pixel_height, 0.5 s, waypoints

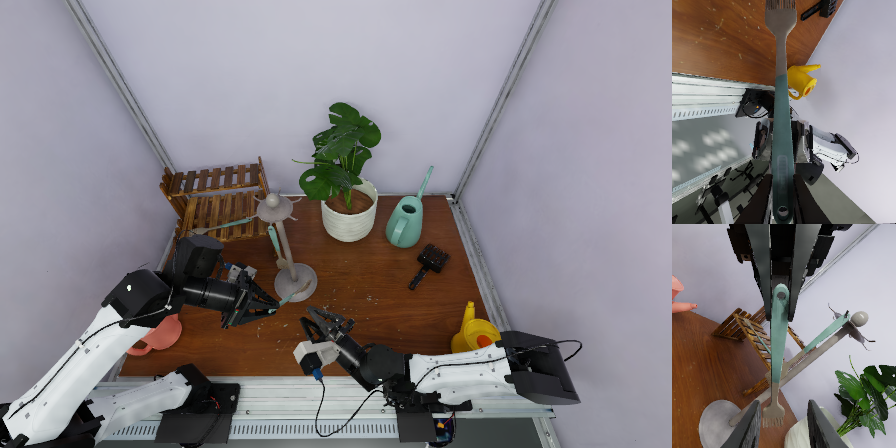R -67 620 231, -75 -15 64, 51 -75 43, 34. L -140 577 234, 82 58 1, 50 -72 48, 15. Camera 892, -1 78 62, 100 1 0

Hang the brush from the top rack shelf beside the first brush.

R308316271500500500501 L276307317500505497485
